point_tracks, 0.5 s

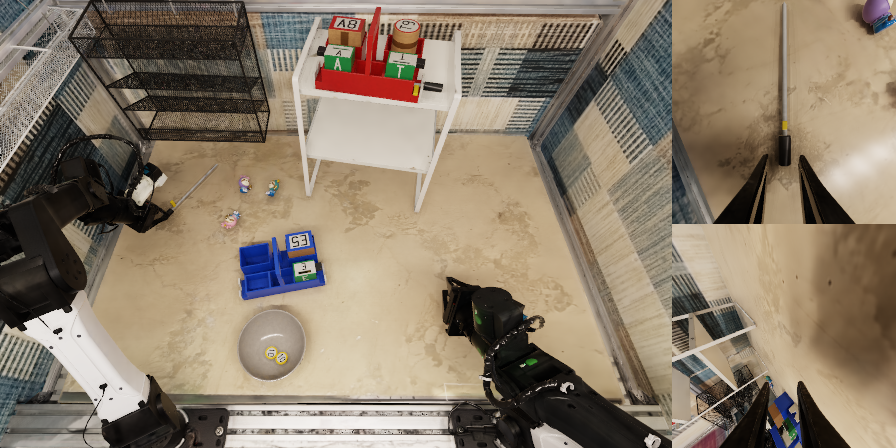R 236 133 715, -14 -39 91, -12 92 38, 30. L -437 -26 854, 28 4 96, 86 43 -27, 28. Camera 744, -1 -52 -86
0: (479.6, 326.2, 0.605)
1: (452.8, 277.6, 0.705)
2: (446.9, 297.9, 0.724)
10: (116.6, 209.8, 0.739)
11: (166.9, 217.6, 0.848)
12: (152.9, 209.5, 0.861)

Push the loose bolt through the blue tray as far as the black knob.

0: (479.6, 326.2, 0.605)
1: (452.8, 277.7, 0.705)
2: (446.9, 298.0, 0.724)
10: (122.9, 211.8, 0.754)
11: (171.2, 219.6, 0.863)
12: (157.1, 211.8, 0.876)
